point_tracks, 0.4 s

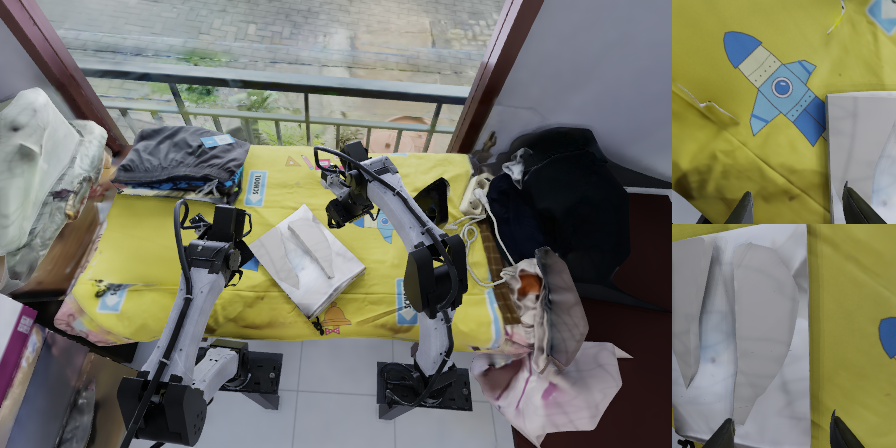R 9 -10 973, -34 39 85, 77 -40 49, 52. L -254 83 897, -22 9 97, 76 -61 23, 51. Camera 976, 2 -51 -86
0: (357.5, 199.1, 0.870)
1: (328.5, 225.6, 0.955)
2: (349.8, 214.5, 0.990)
10: (226.0, 259.2, 0.780)
11: (241.3, 249.6, 0.905)
12: (216.5, 268.5, 0.889)

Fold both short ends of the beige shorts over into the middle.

0: (364.6, 190.9, 0.844)
1: (332.7, 215.4, 0.932)
2: (354.2, 203.1, 0.967)
10: (225.9, 259.2, 0.780)
11: (241.4, 249.5, 0.905)
12: (216.2, 268.6, 0.889)
